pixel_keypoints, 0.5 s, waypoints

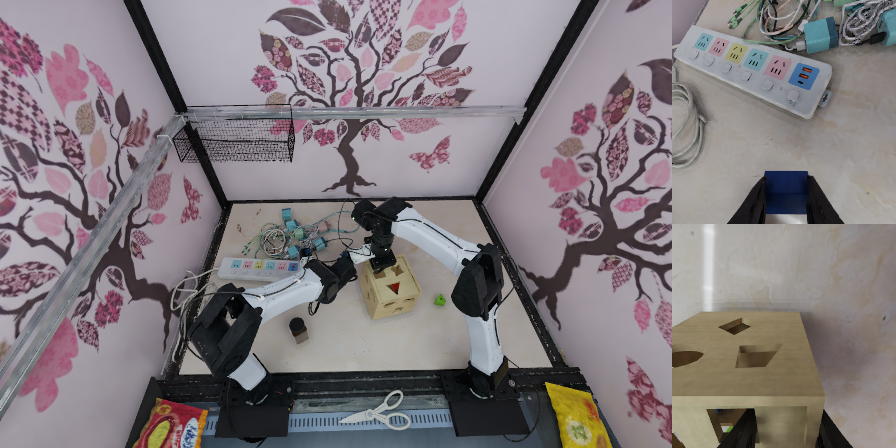R 124 130 842, -2 65 76, -24 -74 63, 40. L -107 190 849, -44 10 89, 88 -13 45, 28. Camera 884, -1 -65 -76

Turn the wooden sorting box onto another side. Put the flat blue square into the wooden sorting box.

R545529502542567517539559487 L480597500469589493463591507
